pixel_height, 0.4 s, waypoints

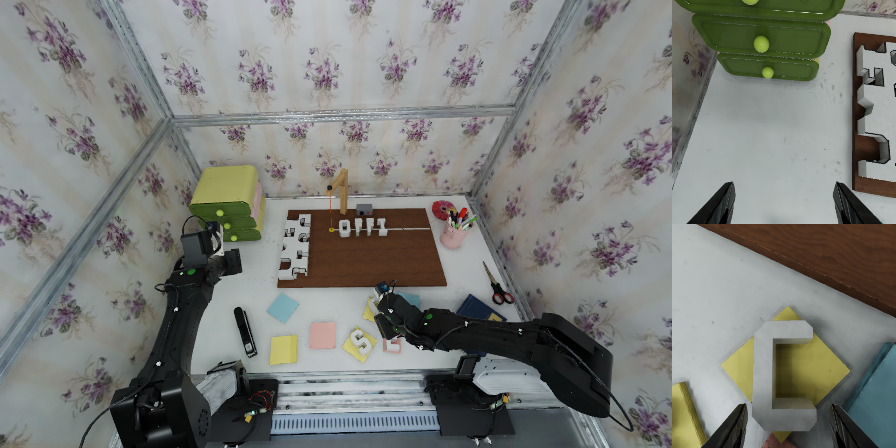R 137 833 325, -26 83 50, 89 -1 47, 55. L -335 680 441, -12 71 70, 99 0 16, 68. Camera 866, -1 77 64, 100 2 0

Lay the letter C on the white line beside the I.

R384315033501500502501 L226258186500500500501
